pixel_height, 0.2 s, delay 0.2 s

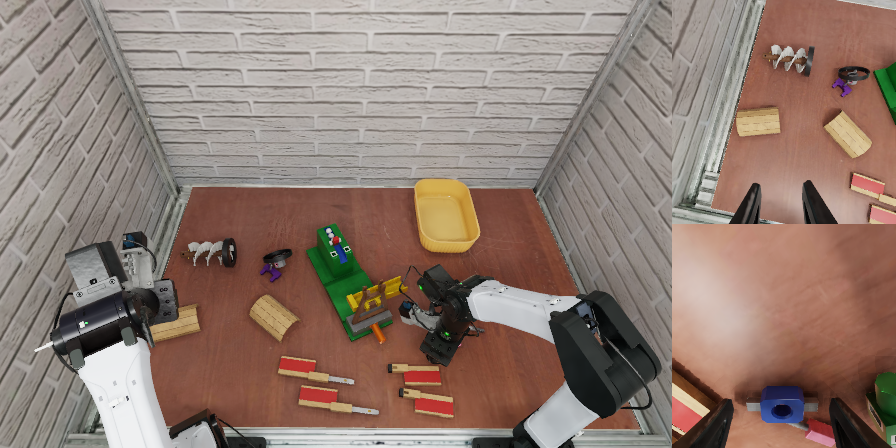R 244 881 355, -2 100 1, 58 1 82, 72. L -310 618 338, -12 79 60, 98 0 20, 28. Camera 901, 0 77 63, 100 0 0

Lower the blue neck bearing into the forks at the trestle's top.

R439347015499500500501 L160297283500500500499
